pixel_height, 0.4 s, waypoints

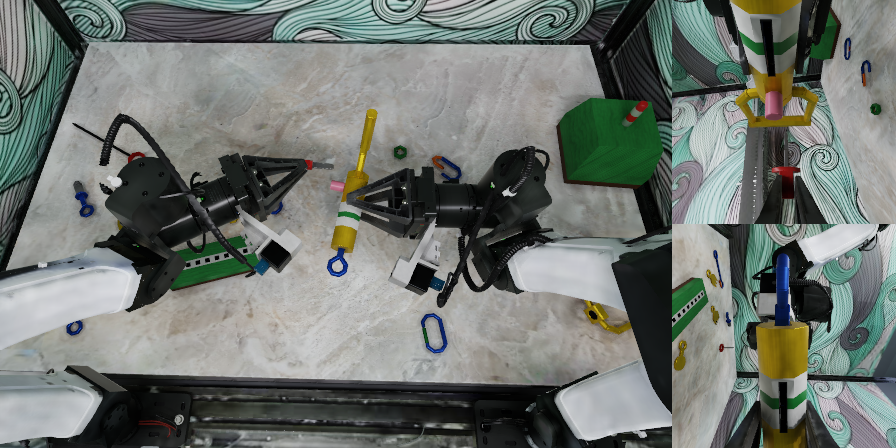R 20 490 256, -100 -4 1, 4 -99 -11, 28. L -60 488 308, 89 2 46, -8 99 10, 9. Camera 698, -2 91 42, 100 2 0

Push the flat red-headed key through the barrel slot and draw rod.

R357193208498511501472 L303178215501511498491
